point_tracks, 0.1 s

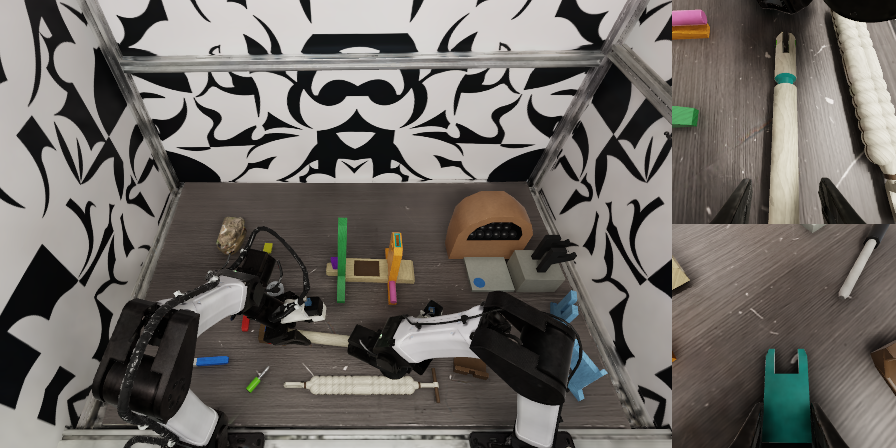R 195 268 895, 46 2 89, 76 50 -41, 31. L -67 240 864, 67 51 54, -8 78 -62, 47. Camera 882, 0 -63 -78
0: (403.8, 352.7, 0.789)
1: (410.1, 331.9, 0.906)
2: (428.7, 345.5, 0.885)
10: (265.5, 309.7, 0.799)
11: (304.5, 344.7, 0.843)
12: (308.4, 316.4, 0.885)

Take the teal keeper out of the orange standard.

0: (402.1, 353.9, 0.796)
1: (411.3, 335.1, 0.910)
2: (425.0, 345.1, 0.894)
10: (265.6, 309.7, 0.799)
11: (304.5, 345.0, 0.843)
12: (308.5, 316.3, 0.885)
